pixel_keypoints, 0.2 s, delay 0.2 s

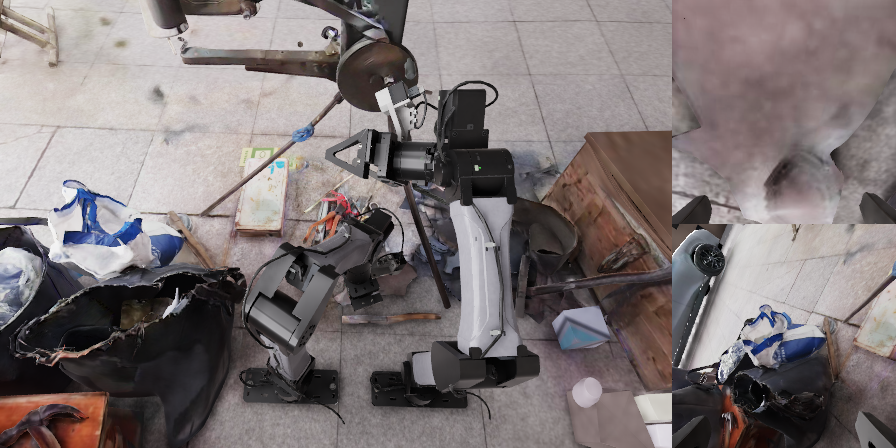R 19 -104 649, -88 -12 46, 46 2 89, 91. L 49 154 972, 3 53 85, 35 79 -50, 91. Camera 933, 0 -52 -86

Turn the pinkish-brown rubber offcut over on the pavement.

R585408500494393496527410503 L521564508528630507509566508
